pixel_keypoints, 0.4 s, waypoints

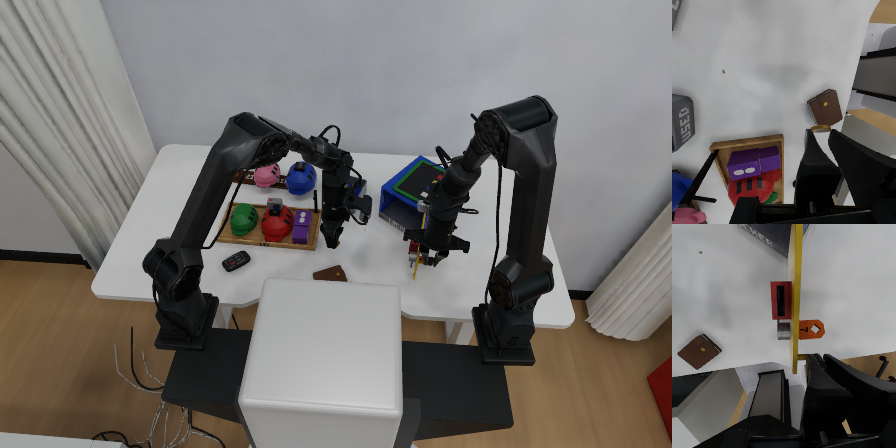R 223 84 1096, -1 66 75, 97 20 -16, 14. L -7 41 1162, -3 81 58, -11 58 -81, 25. Camera 983, 0 -67 -74

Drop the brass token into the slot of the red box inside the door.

R603503500589551499601555501 L519450493542513487544498478
